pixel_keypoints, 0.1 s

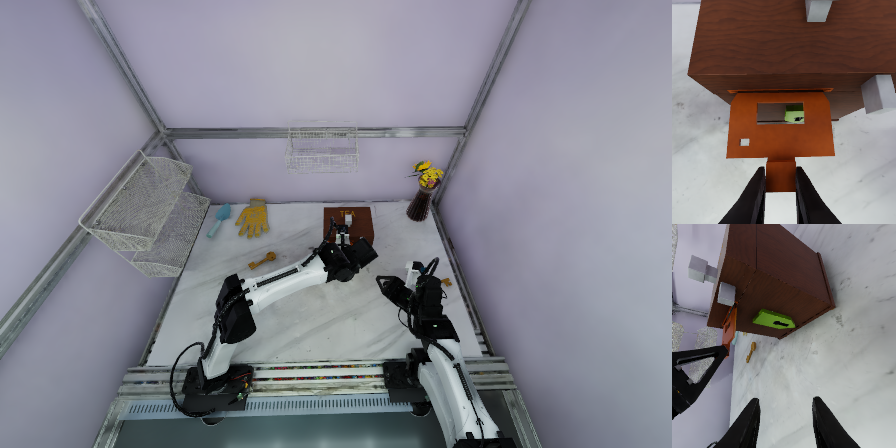R 154 190 808, -53 -29 80, 59 56 59, 39. L 18 115 830, -1 -3 100, 100 -1 1, 21. Camera 904, 0 -63 -78

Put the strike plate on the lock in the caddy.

R575616500541580496552593504 L507559503509550502500550502
